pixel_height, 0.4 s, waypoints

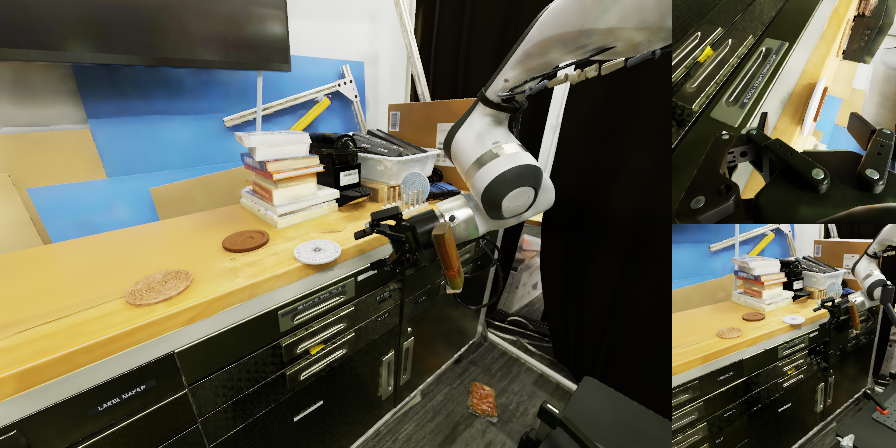R 46 272 494, -92 38 9, -39 -91 -15, 87. Camera 626, -2 38 92, 100 4 0

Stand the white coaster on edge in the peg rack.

R342256347488510538499
